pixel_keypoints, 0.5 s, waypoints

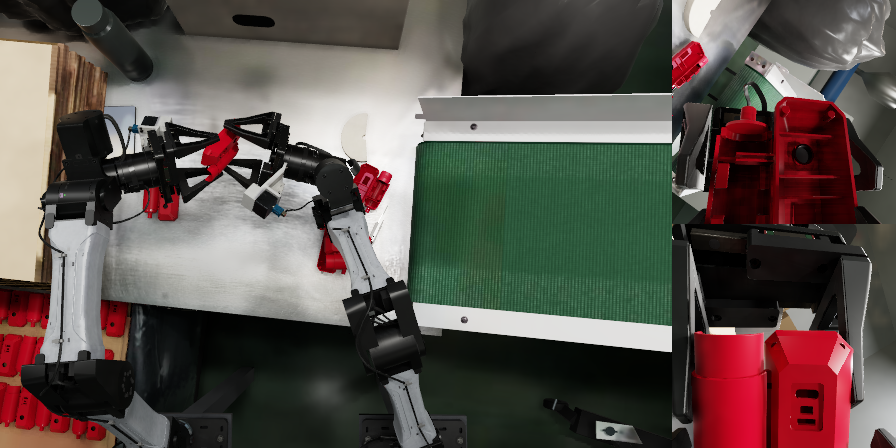R -175 -127 859, -96 -23 -18, 28 -55 -79, 94. L -196 -108 842, 91 -24 33, 9 -65 -75, 71. Camera 1083, -1 -12 -99

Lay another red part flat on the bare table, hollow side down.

R463412502388417504397344501 L300423500377371506380427496
